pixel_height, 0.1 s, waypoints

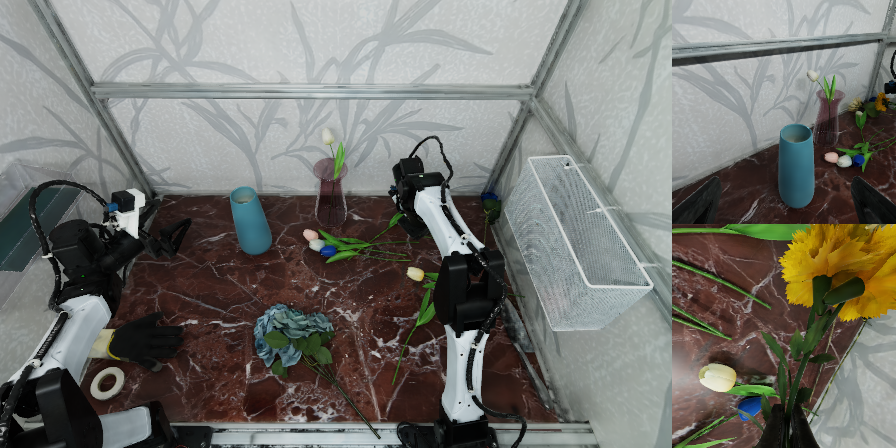R 240 733 591, 37 89 28, 76 -46 46, 3. L -360 579 508, 54 6 84, 84 4 -54, 94. Camera 885, 0 77 64, 100 0 0

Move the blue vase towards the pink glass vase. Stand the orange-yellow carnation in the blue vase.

R426229151501500500497 L178221300493517498501
